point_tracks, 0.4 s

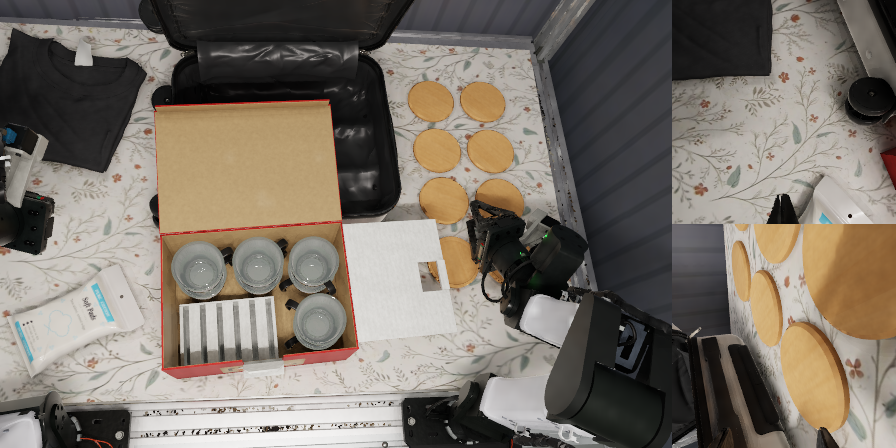R 242 -15 929, -35 -65 67, 4 71 70, 45. L -394 -23 717, 3 -21 98, 97 24 3, 0. Camera 886, 12 -35 -93
0: (514.8, 263.4, 0.848)
1: (477.5, 201.6, 0.906)
2: (472.3, 228.4, 0.951)
10: (-17.8, 226.0, 0.599)
11: (49.8, 208.7, 0.717)
12: (35.1, 205.0, 0.716)

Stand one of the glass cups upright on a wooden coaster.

0: (528.1, 262.9, 0.787)
1: (479.7, 200.5, 0.845)
2: (478.7, 228.6, 0.892)
10: (-17.6, 226.2, 0.599)
11: (49.9, 208.7, 0.717)
12: (35.2, 205.1, 0.716)
